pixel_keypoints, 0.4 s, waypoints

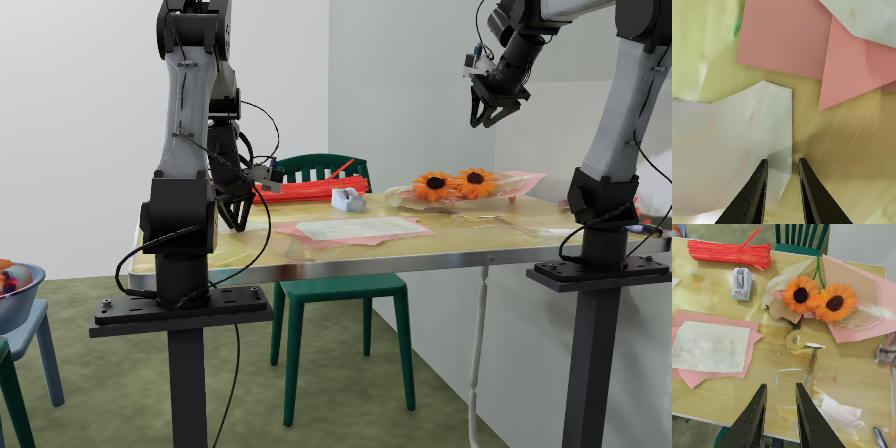R 289 -203 1162, -28 67 69, 89 -8 44, 31. L -193 1 1134, 13 95 30, 57 18 -80, 33. Camera 262, 1 -98 -22

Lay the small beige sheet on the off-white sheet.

R674271500633348499655348501 L390412499406506500395500496
